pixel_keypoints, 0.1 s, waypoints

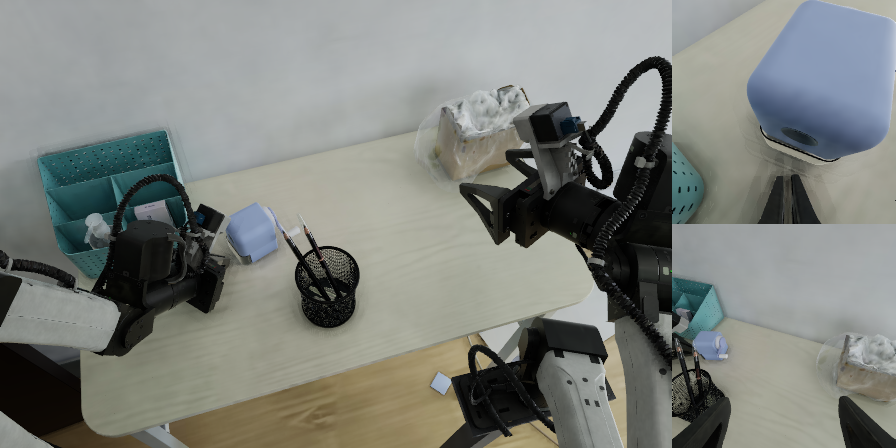R 187 -60 615, -59 -43 68, 78 -52 34, 78. L -181 61 814, 40 -21 89, 86 43 -29, 6. Camera 740, 0 -54 -84

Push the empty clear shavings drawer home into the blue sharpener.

R746488500628455501681398499 L344578506400546505389537503
